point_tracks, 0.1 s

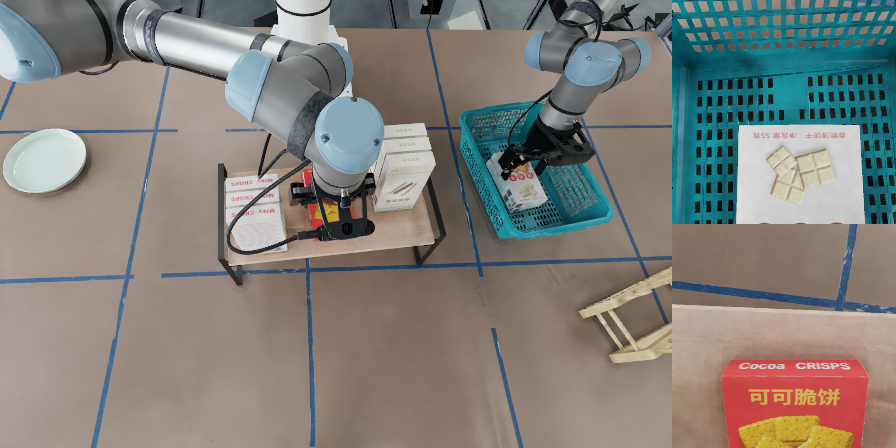R -13 -46 701, -10 17 98, -98 14 -12, 88. L 458 -120 904, -2 56 83, -98 14 -12, 88. Camera 798, 5 -41 -91
0: (334.9, 182.8, 0.584)
1: (356.3, 196.6, 0.708)
2: (301.2, 203.8, 0.695)
10: (544.3, 139.1, 0.805)
11: (500.3, 178.4, 0.898)
12: (540.1, 172.8, 0.911)

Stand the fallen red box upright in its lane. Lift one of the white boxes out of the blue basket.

0: (335.3, 182.9, 0.586)
1: (356.4, 196.5, 0.711)
2: (301.6, 203.8, 0.697)
10: (544.3, 139.0, 0.805)
11: (500.3, 178.3, 0.897)
12: (540.1, 172.8, 0.911)
